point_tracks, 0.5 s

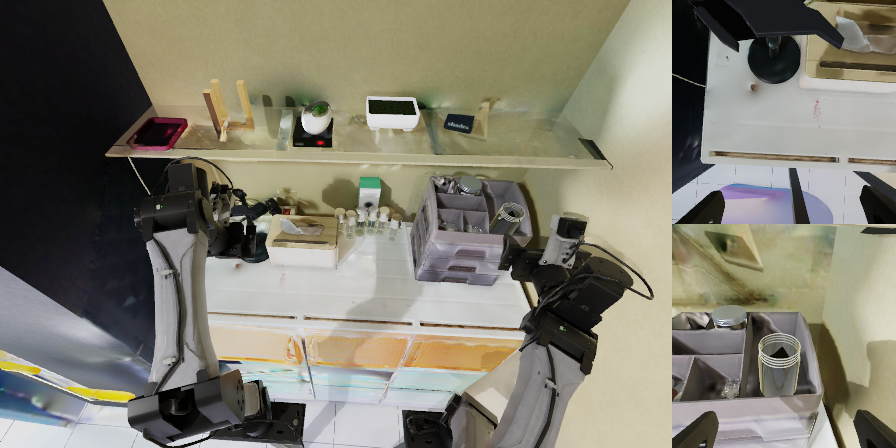R 405 35 612, 18 -62 76, 98 11 -14, 92. L -229 52 642, 0 26 97, 100 -3 1, 92. Camera 774, 1 -66 -75
0: (553.9, 286.2, 0.520)
1: (503.2, 237.7, 0.620)
2: (561.4, 244.1, 0.604)
10: (207.3, 235.6, 0.526)
11: (256.4, 247.1, 0.642)
12: (204.8, 248.7, 0.642)

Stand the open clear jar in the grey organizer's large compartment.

0: (551.0, 290.3, 0.526)
1: (498.0, 244.0, 0.628)
2: (554.0, 249.9, 0.617)
10: (207.2, 235.5, 0.526)
11: (256.3, 247.1, 0.642)
12: (204.8, 248.7, 0.642)
